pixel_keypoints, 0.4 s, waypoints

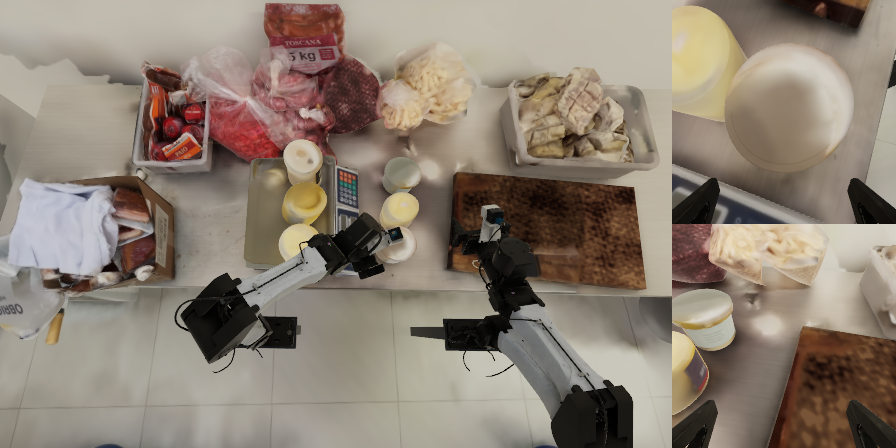R 365 -12 869, -11 -75 66, 99 -12 3, 94. L 105 66 878, 54 4 84, 30 93 -23, 95. Camera 954, -1 -30 -95

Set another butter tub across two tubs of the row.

R654547500613497499657489500 L516542493544573493530509496
